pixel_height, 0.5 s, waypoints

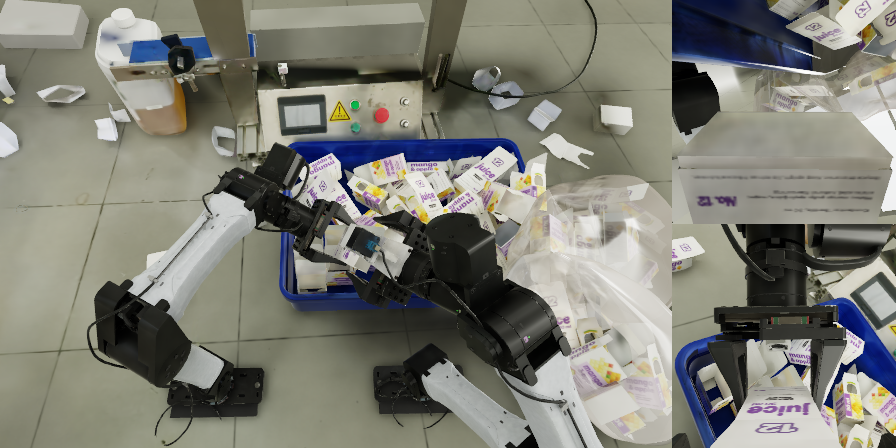R 60 518 250, -61 53 59, 45 -39 81, 94. L 36 609 301, 86 45 -24, 43 -39 82, 67. Camera 875, 2 87 49, 100 -2 0

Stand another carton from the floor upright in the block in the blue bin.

R362249340499498499501 L348245266500500500499
